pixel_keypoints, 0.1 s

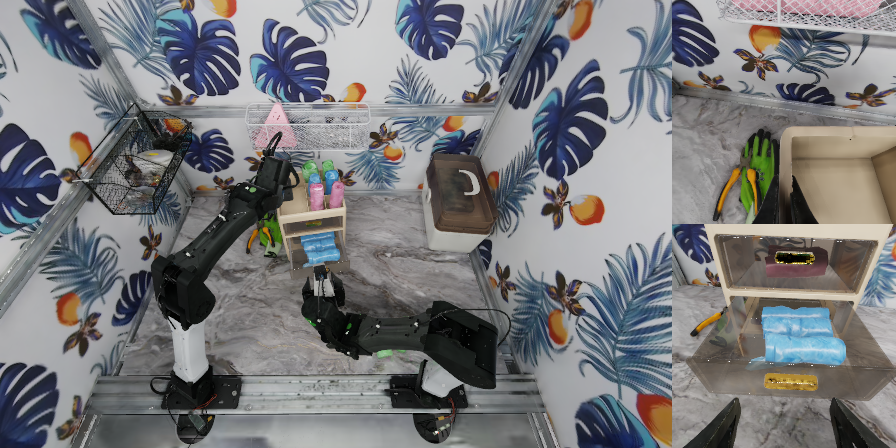R -45 159 818, -19 -56 81, 98 -18 11, 67. L -188 -115 876, -15 -27 95, 98 -14 12, 8. Camera 886, 0 -62 -78

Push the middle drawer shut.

R494632501471586501503578501 L438455500444444499438446500
